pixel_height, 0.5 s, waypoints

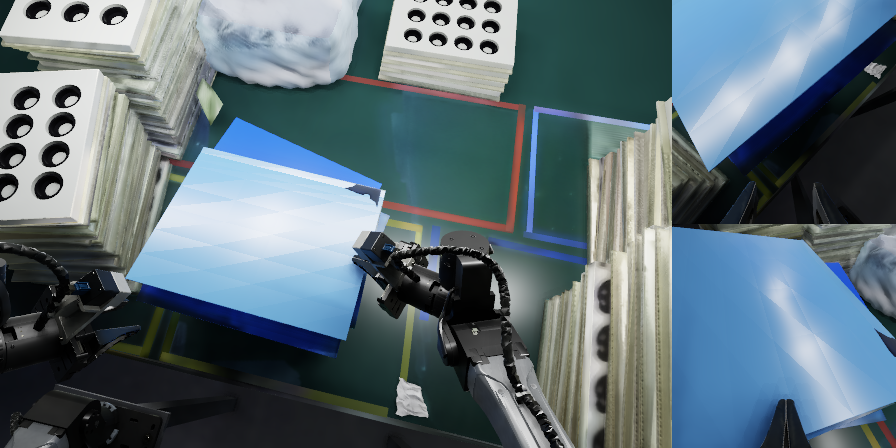R 38 638 179, -75 46 48, 53 -2 85, 2. L -289 582 84, 54 77 33, 53 -1 -85, 40. Camera 943, 0 93 35, 100 0 0

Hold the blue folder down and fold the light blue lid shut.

R360265301496500500499 L123317362500500500501
